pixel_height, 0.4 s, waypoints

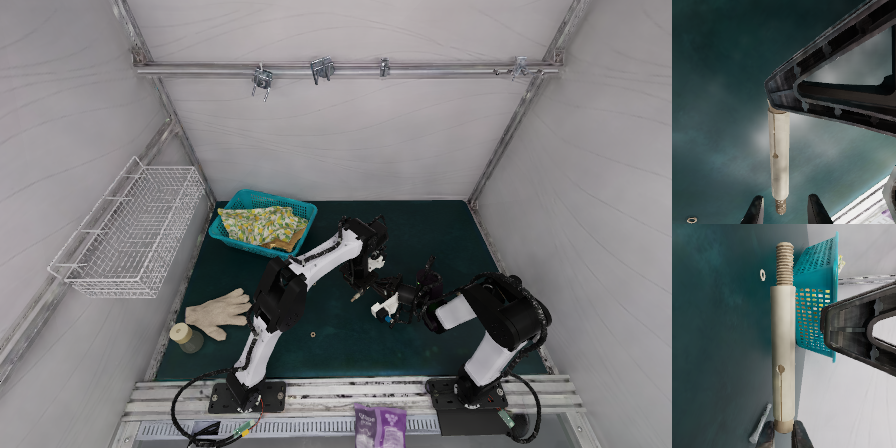R 127 801 426, -84 27 47, -18 -95 24, 10. L 76 772 391, 9 99 -14, 68 -16 -71, 25. Camera 882, 0 76 65, 100 -1 0

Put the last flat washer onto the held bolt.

R374283085488499505490 L350281138501512501501
